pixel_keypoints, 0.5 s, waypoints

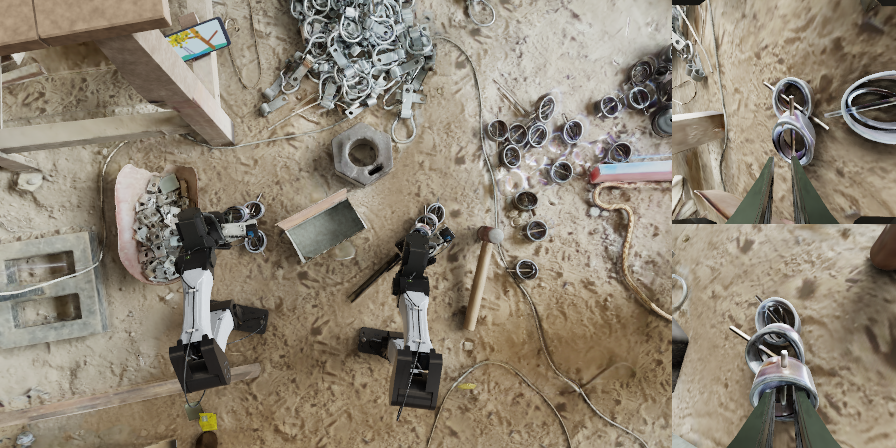R 233 33 1416, 28 -51 82, 63 74 24, 19. L -291 -19 1386, 23 -47 85, 11 88 46, 19. Camera 1444, 0 -6 -100

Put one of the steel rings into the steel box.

R577553501579511502587522501 L374522500395497499392482501
